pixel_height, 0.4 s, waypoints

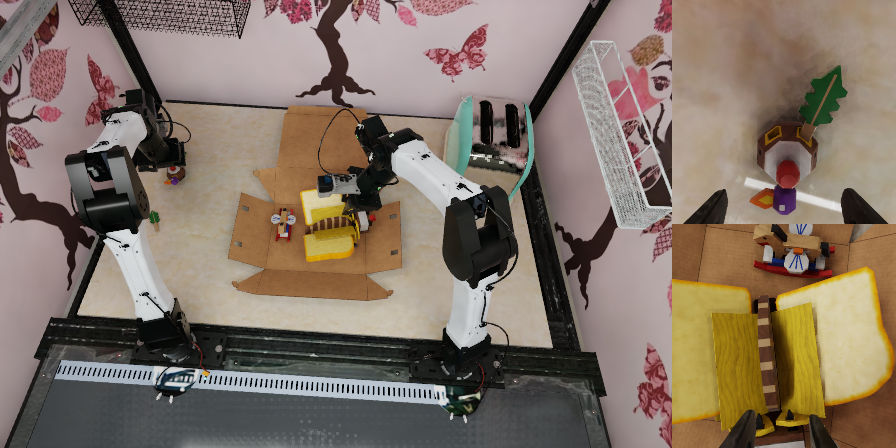R 38 794 505, -48 88 -3, -17 -6 98, 33. L -435 855 667, -5 97 25, 98 0 20, 69. Camera 915, 2 87 50, 100 -2 0

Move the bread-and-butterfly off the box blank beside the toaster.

R343212111493499502499 L171166056501500499501
